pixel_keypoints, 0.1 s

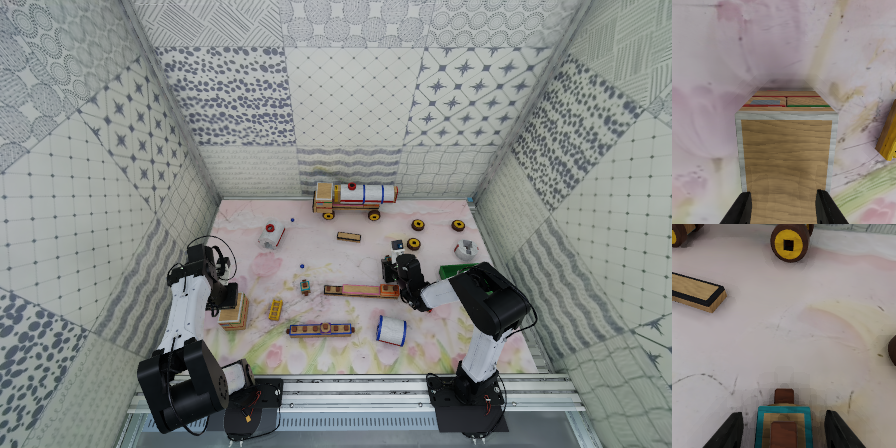R 200 134 999, -17 -34 92, 98 -16 13, 50. L -326 238 815, -3 51 86, 100 -5 6, 40. Camera 894, 0 -63 -78

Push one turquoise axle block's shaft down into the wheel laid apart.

R567581506546557506562553504 L378601500404617501381619500
